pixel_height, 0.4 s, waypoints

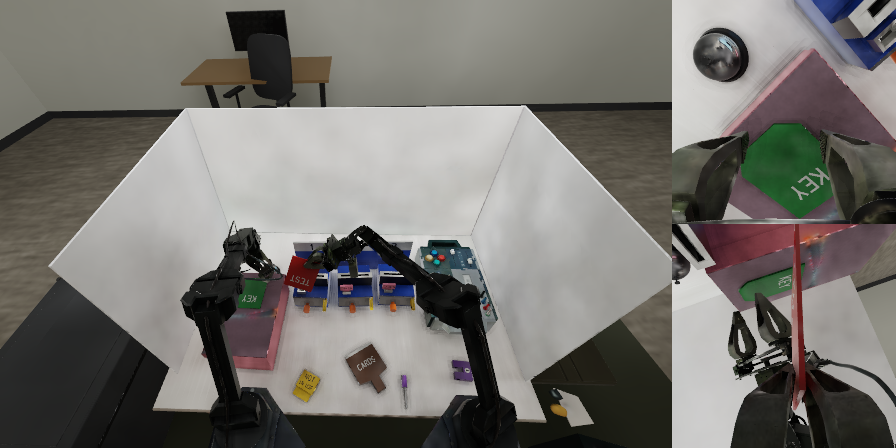R -114 737 535, -85 51 -13, -5 -33 -94, 3. L -291 851 578, 0 100 1, 65 1 -76, 61. Camera 1010, -2 72 69, 100 3 0

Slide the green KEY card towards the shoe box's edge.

R309258246536495471497 L264280126500499500501
